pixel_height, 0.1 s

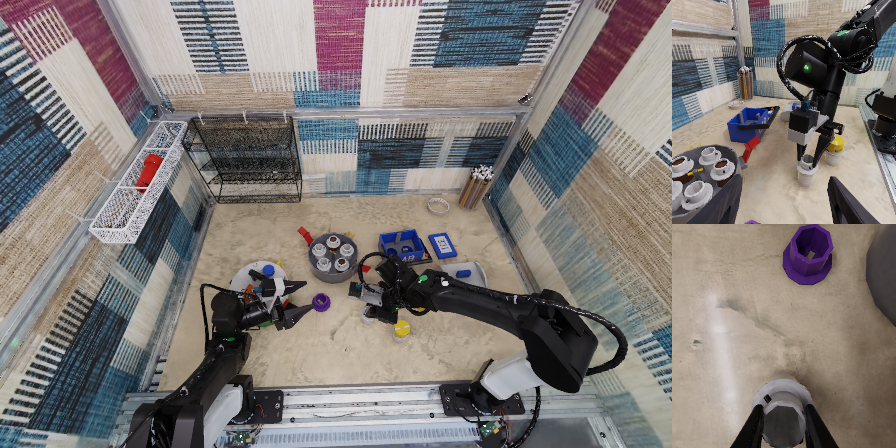R 87 809 337, -49 86 11, 18 -2 98, 30. L -86 683 323, 93 -1 36, 36 1 -93, 63. Camera 882, -1 78 63, 100 1 0

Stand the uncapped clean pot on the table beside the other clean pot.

R369311068499498500486 L306298195498502500501
